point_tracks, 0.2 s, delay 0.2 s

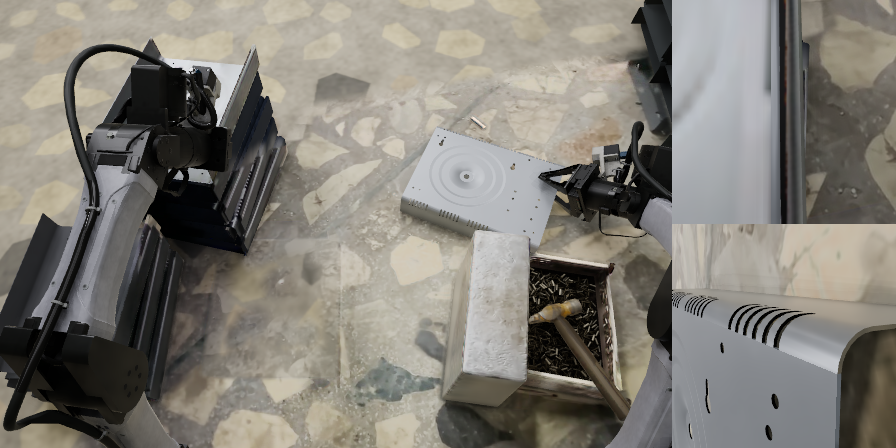R 420 -79 931, -59 -28 75, 51 60 62, 39. L -192 -129 777, 19 -18 96, 98 14 -17, 3. Camera 862, -8 -48 -87
0: (611.3, 198.3, 0.840)
1: (544.9, 173.9, 0.912)
2: (551.8, 193.3, 0.949)
10: (182.7, 147.5, 0.662)
11: (226.1, 146.6, 0.775)
12: (213.0, 145.0, 0.779)

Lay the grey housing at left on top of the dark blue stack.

0: (609.1, 196.2, 0.845)
1: (543.2, 172.3, 0.917)
2: (550.4, 191.7, 0.954)
10: (182.4, 148.1, 0.661)
11: (225.0, 147.0, 0.775)
12: (213.7, 145.6, 0.779)
